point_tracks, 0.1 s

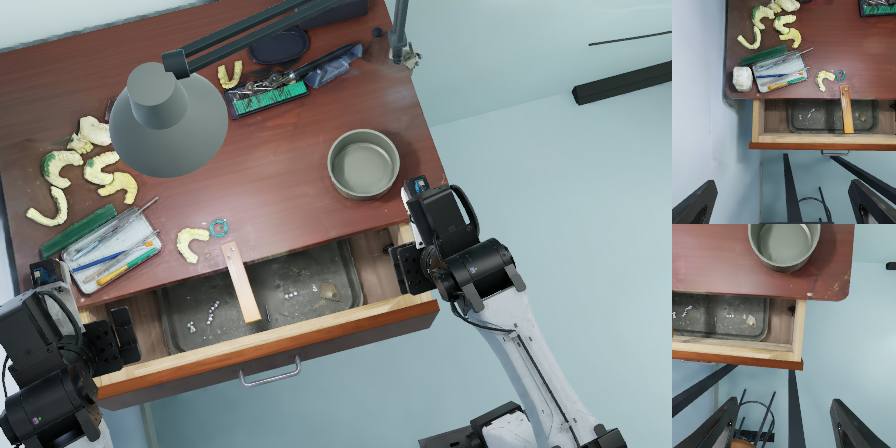R 126 46 1190, -14 -4 99, 95 -28 13, 68. L -316 135 1054, -12 -19 97, 96 -26 7, 95. Camera 1354, 0 -30 -95
0: (447.5, 263.3, 1.071)
1: (395.2, 265.3, 1.184)
2: (453.5, 247.3, 1.195)
10: (67.4, 365.6, 0.937)
11: (129.9, 319.4, 1.058)
12: (40.3, 343.6, 1.049)

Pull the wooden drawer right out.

0: (429.2, 264.6, 1.093)
1: (382.2, 261.5, 1.206)
2: (433.1, 248.4, 1.216)
